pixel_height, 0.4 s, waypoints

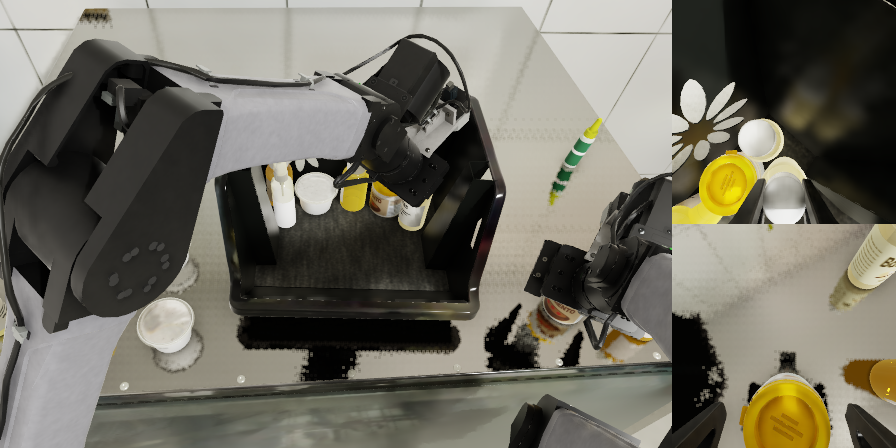R 338 505 330, 26 82 51, 89 0 -46, 85. L 141 459 469, 48 77 43, 67 0 -74, 27. Camera 556, 4 76 64, 100 -5 0

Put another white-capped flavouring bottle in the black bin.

R577289051500500500460 L420182097500500500513
